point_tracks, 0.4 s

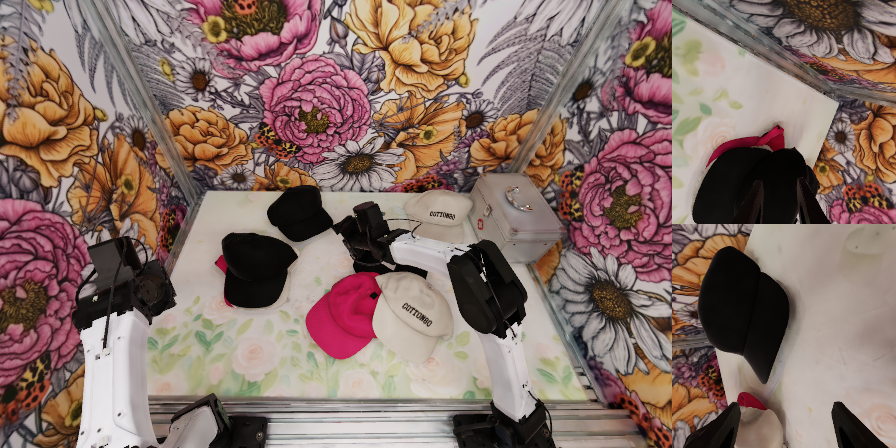R 16 34 903, -51 -5 86, 55 75 37, 66. L -388 132 653, -30 6 95, -36 -93 -5, 26. Camera 795, 0 -64 -76
0: (364.2, 238.7, 0.800)
1: (333.4, 224.5, 0.887)
2: (348.5, 245.3, 0.919)
10: (143.6, 292.1, 0.538)
11: (156.9, 274.0, 0.651)
12: (165.0, 293.2, 0.654)

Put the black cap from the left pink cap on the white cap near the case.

0: (349.0, 242.9, 0.820)
1: (321.8, 220.2, 0.896)
2: (331.5, 242.6, 0.937)
10: (143.5, 292.0, 0.538)
11: (156.8, 273.9, 0.651)
12: (165.0, 293.2, 0.654)
